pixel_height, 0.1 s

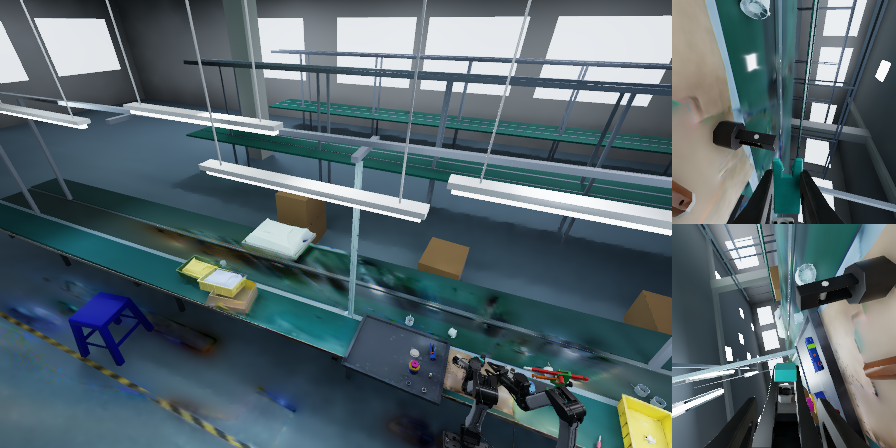R 852 1619 1043, -46 15 87, -10 97 -22, 49. L 802 1624 1091, 54 22 81, 8 -97 21, 21. Camera 1754, 0 54 84, 100 0 0

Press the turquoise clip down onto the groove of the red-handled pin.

R488366135500500500501 L476360130500500500479
